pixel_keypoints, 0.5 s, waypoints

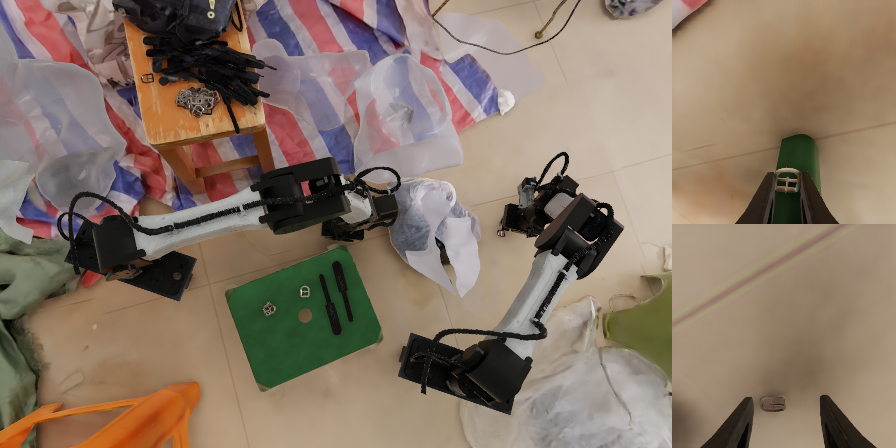R 481 2 1281, -6 16 98, 98 22 3, 47. L 0 22 1182, -20 23 95, 98 12 18, 19. Camera 1239, 9 -20 -98

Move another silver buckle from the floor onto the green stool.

R688498510654507508679516509 L511496500504513499496512501
